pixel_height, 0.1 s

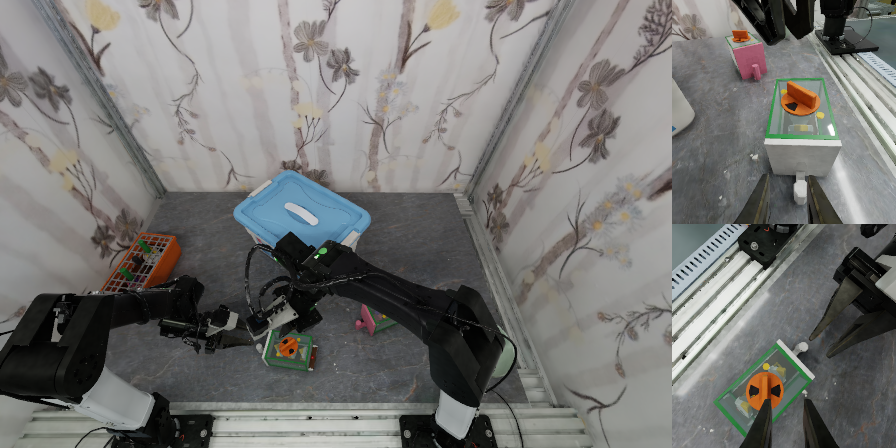R -117 647 236, -51 82 -27, -61 -12 79, 23. L -203 726 246, 94 34 -8, -11 6 -99, 28. Camera 803, 0 77 63, 100 -1 0

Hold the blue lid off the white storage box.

R287315164496517490503 L248342074493503504501
